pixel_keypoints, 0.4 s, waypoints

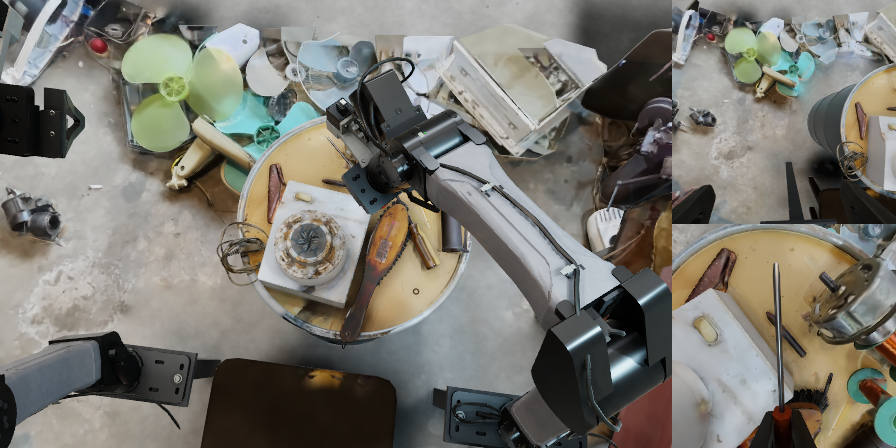R 47 -61 757, -23 7 97, 77 -59 23, 13. L -335 -119 569, 7 -20 98, 99 12 -5, 92. Camera 822, 0 -26 -97

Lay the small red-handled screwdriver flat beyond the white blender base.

R518351535496400531501382527
